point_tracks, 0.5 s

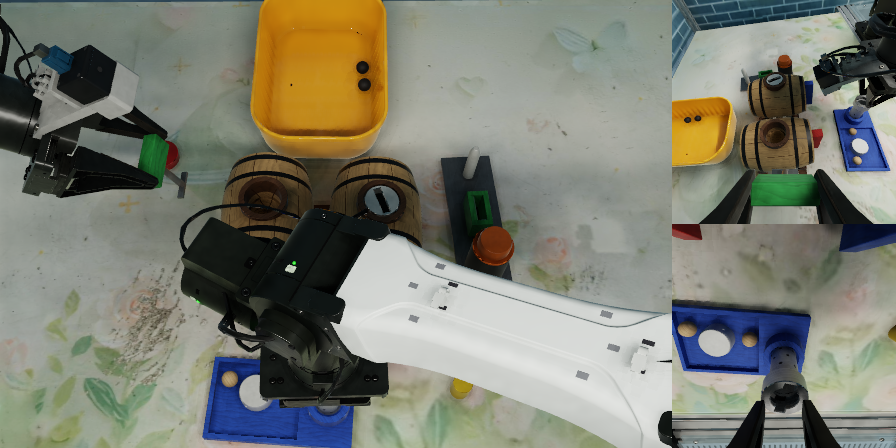R -9 147 639, 1 47 88, 100 -3 0, 28. L -163 -58 605, 85 26 46, -7 92 -39, 44. Camera 730, 0 -46 -89
0: (322.6, 343.4, 0.533)
1: (299.8, 385.6, 0.639)
2: (351.9, 384.2, 0.639)
10: (-0.5, 111.0, 0.551)
11: (141.3, 189.6, 0.593)
12: (154.0, 124.9, 0.618)

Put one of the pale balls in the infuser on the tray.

0: (309.6, 315.5, 0.483)
1: (286.3, 368.7, 0.588)
2: (341.4, 355.6, 0.593)
10: (-0.9, 111.1, 0.550)
11: (145.4, 167.0, 0.601)
12: (149.4, 146.7, 0.609)
